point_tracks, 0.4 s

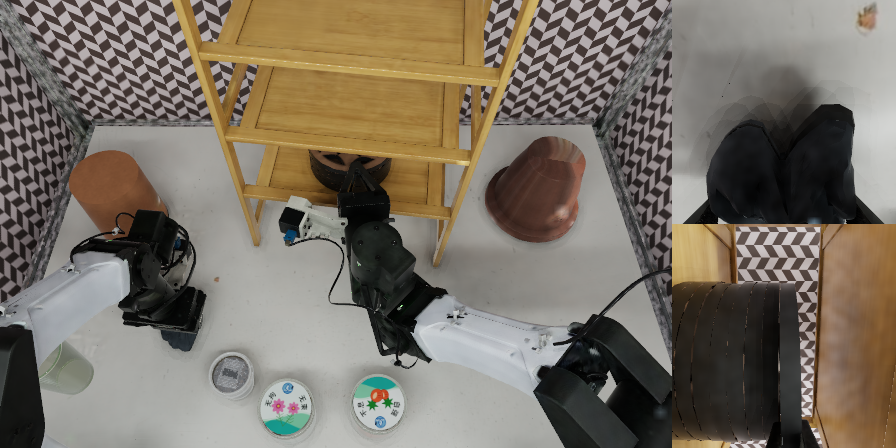R 31 -73 710, -9 -86 51, -3 -51 -86, 9. L -270 163 835, 2 47 88, 99 10 -7, 73. Camera 830, -1 -51 -86
0: (367.7, 246.2, 0.649)
1: (357.4, 179.0, 0.723)
2: (357.6, 166.9, 0.698)
10: (152.1, 295.9, 0.730)
11: (203.5, 323.4, 0.832)
12: (150.2, 317.1, 0.839)

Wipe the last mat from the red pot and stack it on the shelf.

0: (367.6, 246.2, 0.649)
1: (357.3, 177.2, 0.719)
2: (357.5, 168.9, 0.702)
10: (152.0, 304.1, 0.737)
11: (190.8, 331.5, 0.838)
12: (161.0, 328.5, 0.842)
